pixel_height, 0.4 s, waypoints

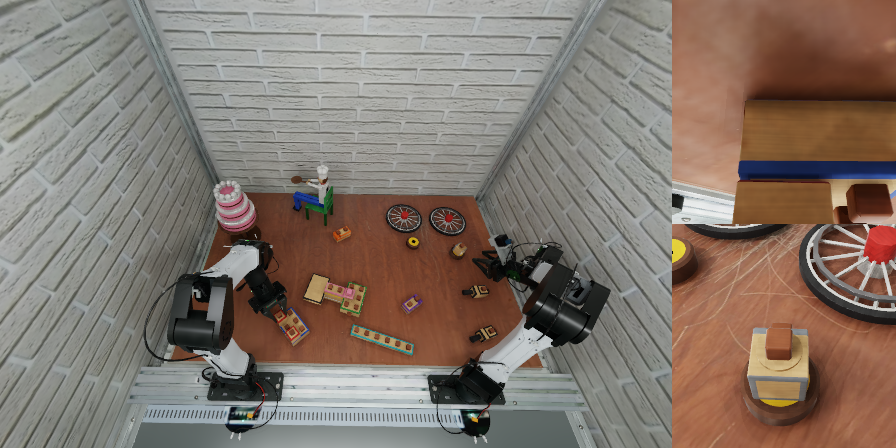R 512 812 496, -49 50 72, 83 0 56, 49. L -159 824 294, 34 85 -40, 76 0 65, 31. Camera 889, 1 79 62, 100 -1 0

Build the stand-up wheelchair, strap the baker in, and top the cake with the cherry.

R481257077500500500501 L277314044509504504469
